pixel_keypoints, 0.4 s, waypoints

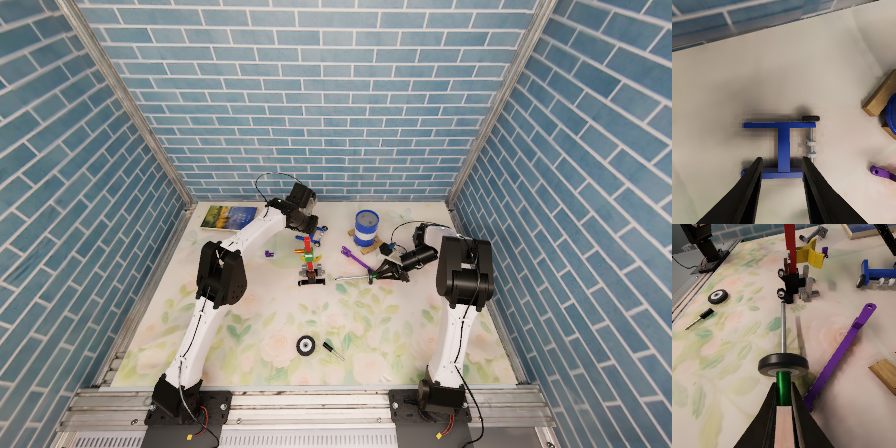R 142 169 842, -83 45 32, -7 -66 75, 15. L -100 11 954, 21 21 96, 94 21 -25, 40. Camera 801, 1 -64 -77

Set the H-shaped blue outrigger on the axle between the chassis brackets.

R572556509540583503538574496 L463494499480507501468503498
